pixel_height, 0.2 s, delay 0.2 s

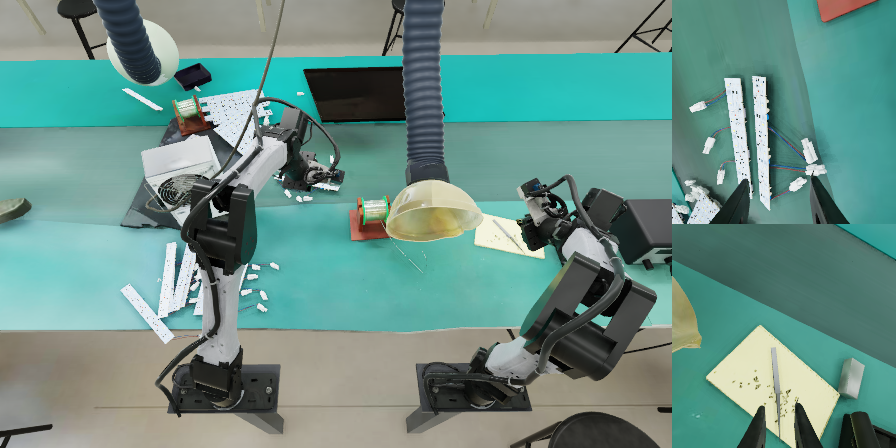R 436 718 494, -10 66 74, 90 -26 35, 17. L -78 750 645, 24 91 33, -22 38 -90, 38. Camera 842, -1 83 56, 100 1 0

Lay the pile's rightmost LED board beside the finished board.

R525221124500500500501 L310181094500500500501
